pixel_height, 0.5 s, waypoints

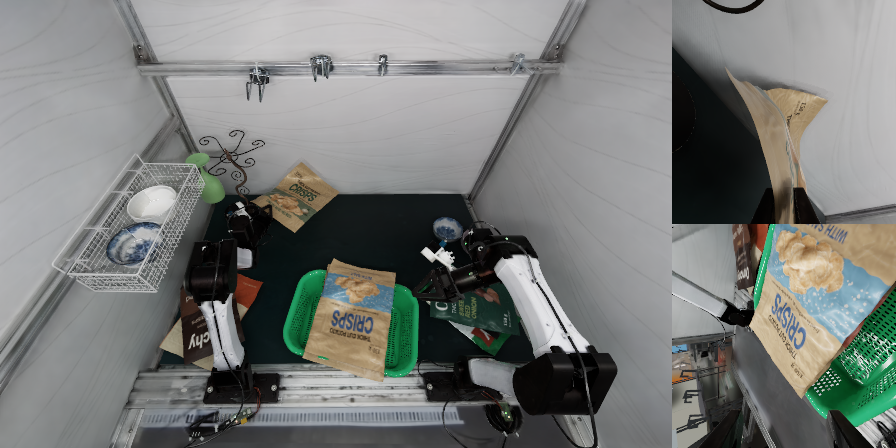R 214 634 297, -82 57 -8, 55 81 21, 50. L -249 742 687, 23 8 97, 41 -91 -3, 9. Camera 885, 0 77 64, 100 0 0

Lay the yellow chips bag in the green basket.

R421294251500500500501 L269207158503502500495
